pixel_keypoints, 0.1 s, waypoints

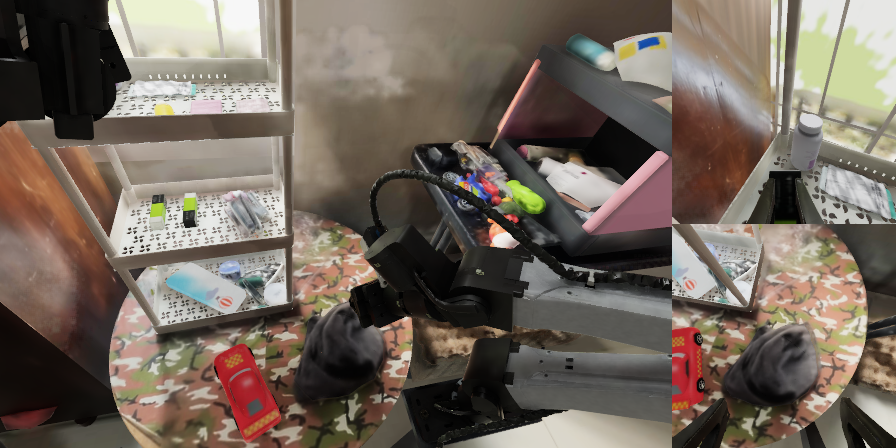R 67 126 574, -34 18 92, 89 -25 38, 80. L -306 -200 352, -59 -52 61, 80 -42 43, 15. Camera 745, 10 -69 -72

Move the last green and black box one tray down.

R575608501512621498562591502 L221275415221202396184212401
